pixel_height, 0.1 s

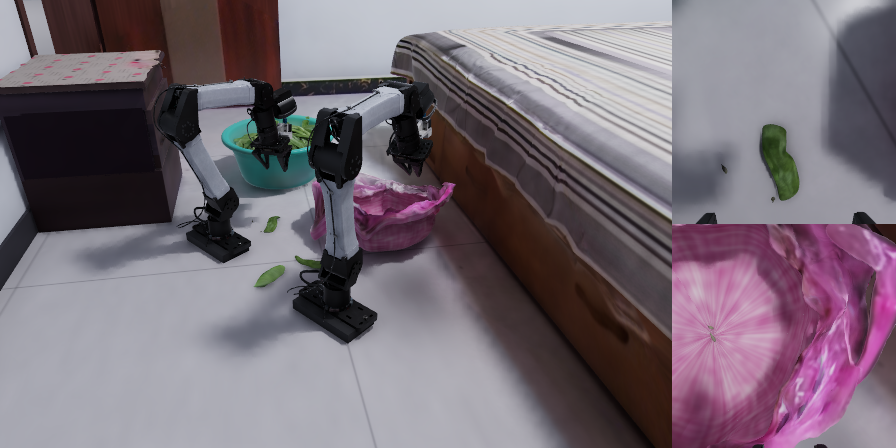R 204 547 1220, 25 91 32, 86 -5 -51, 23. L -182 621 1422, 12 98 15, 91 -5 -40, 61. Camera 797, 0 50 87, 100 0 0

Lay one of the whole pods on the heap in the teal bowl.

R419165284505508501501 L274175154497491504499
